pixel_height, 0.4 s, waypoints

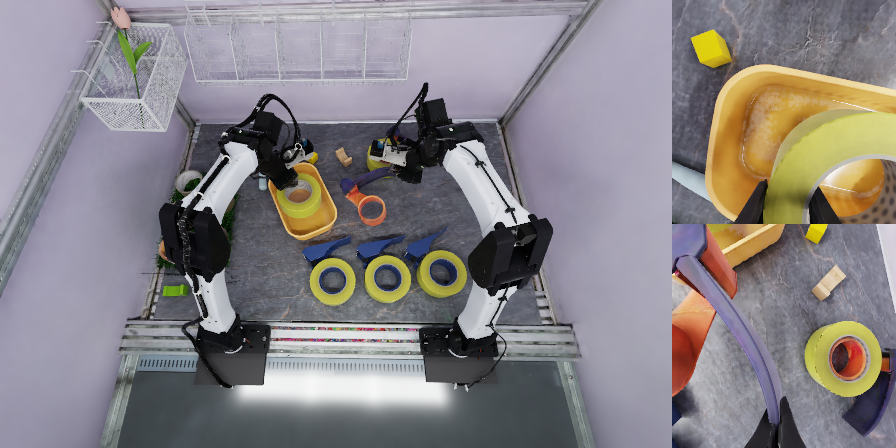R 137 682 434, -42 87 25, 21 -18 96, 3. L -154 739 442, 25 95 18, 59 -1 -81, 28. Camera 851, -3 93 38, 100 3 0

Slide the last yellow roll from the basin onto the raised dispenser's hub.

R393170169500500501497 L290195158505472489472
